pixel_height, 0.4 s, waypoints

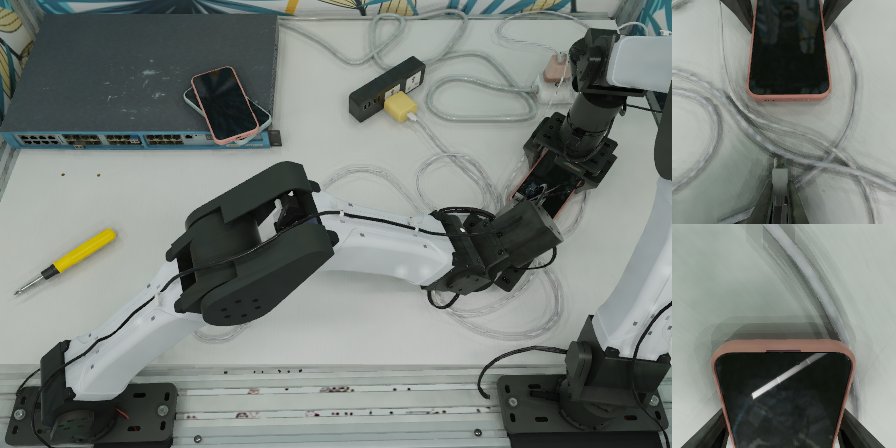R 354 698 506, 4 100 4, 77 -1 -63, 74. L 243 698 380, 44 70 56, 77 2 -64, 9. Camera 714, 0 86 51, 100 1 0

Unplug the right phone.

R558174016500500500519 L502243016500500499519
